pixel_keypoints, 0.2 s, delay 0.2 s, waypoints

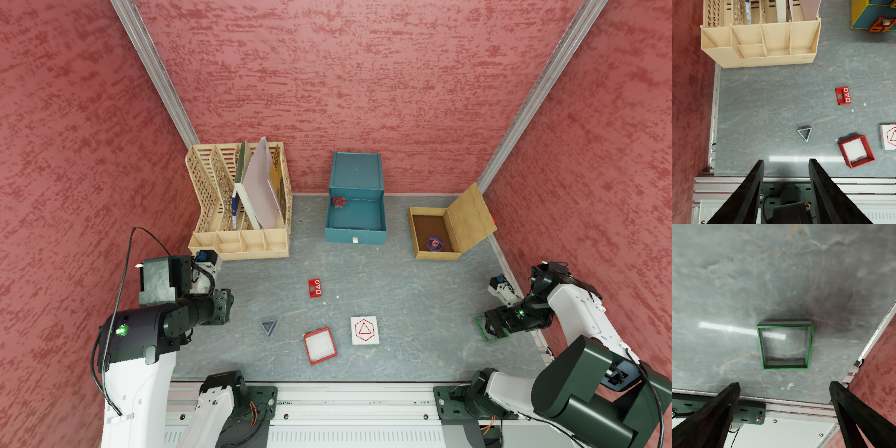R 473 288 705, -1 63 78, 98 -14 12, 91. L -267 177 579, -1 14 99, 100 0 1, 48. Camera 799, 1 -63 -78

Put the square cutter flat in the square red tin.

R687627540644656534681644535 L356629500400615500370615500
